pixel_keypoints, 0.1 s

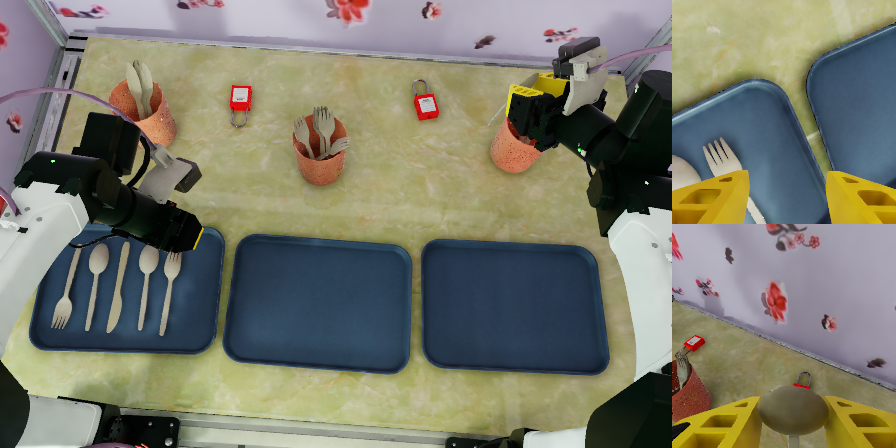R 258 -184 706, -48 -65 59, 87 -42 24, 31. L -237 11 799, 35 26 90, 85 30 -42, 39. Camera 879, 1 -34 -94

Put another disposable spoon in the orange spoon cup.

R766356525700297548713291534 L292493508354527522318516508
